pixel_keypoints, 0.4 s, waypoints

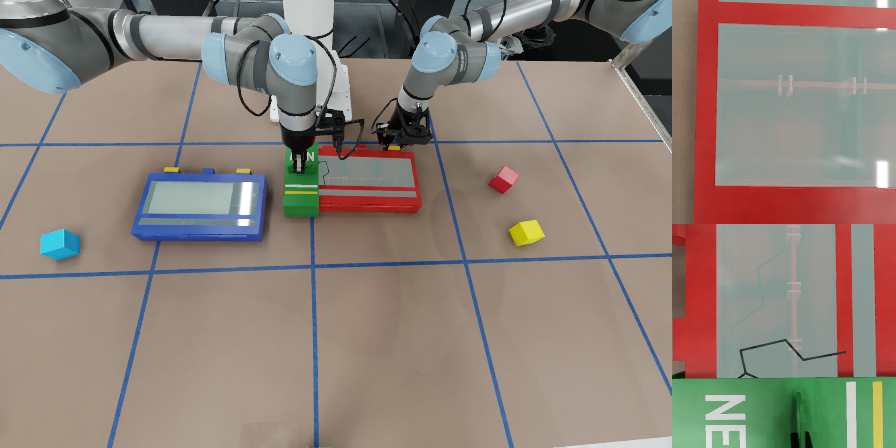R -93 -144 735, -8 41 91, 3 91 -41, 4. L 166 -223 842, -11 40 91, -99 -2 -12, 37. Camera 704, 5 -42 -91

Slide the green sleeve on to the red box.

R477370504477414502477421506 L569344500552388502559389497
